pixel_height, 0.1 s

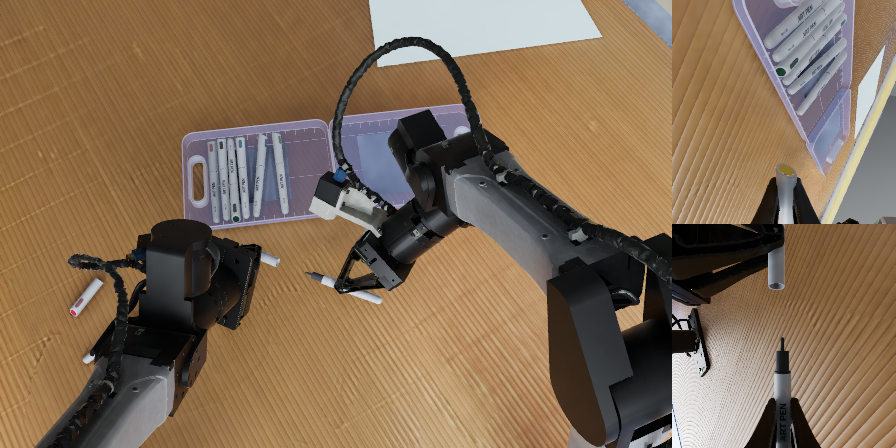R 12 724 231, -66 68 -32, 34 65 68, 11. L -105 729 268, 31 68 66, 25 -73 64, 12. Camera 798, 0 92 39, 100 0 0

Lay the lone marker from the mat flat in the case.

R345283077500500500489 L254255069500500500488
